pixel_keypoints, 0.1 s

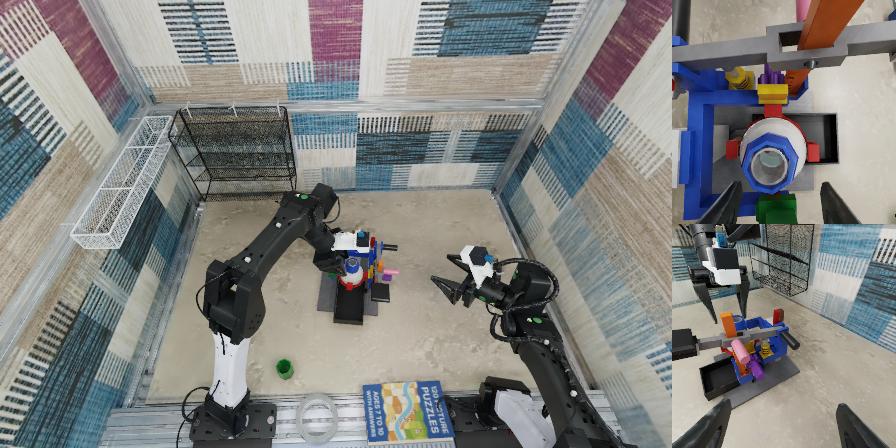R 262 109 784, -74 -37 56, 65 -60 47, 73. L 20 107 861, 51 63 59, -14 74 -66, 54. Camera 915, -2 -62 -79

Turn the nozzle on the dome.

R657602500596588498617547502 L482523465511570481507535480
